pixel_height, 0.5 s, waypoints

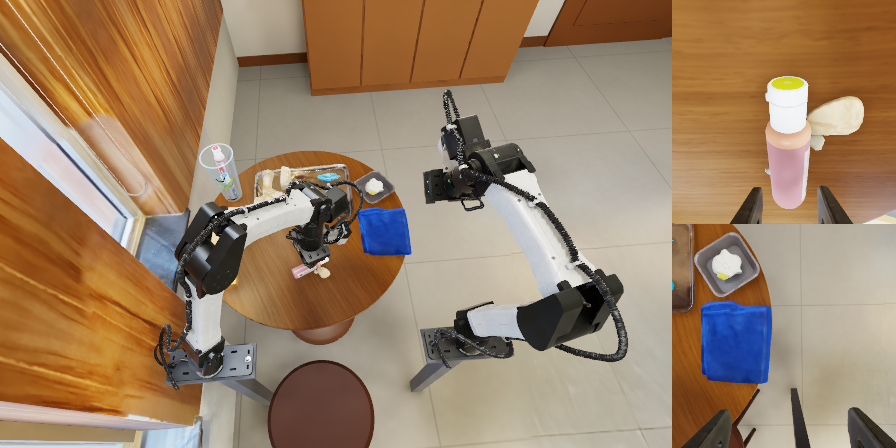R 227 651 495, -4 88 47, 100 0 7, 69. L -94 846 420, -12 99 -7, 49 0 -87, 33. Camera 900, -2 85 53, 100 3 0

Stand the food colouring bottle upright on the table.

R443191249500500500501 L308263037500499500511
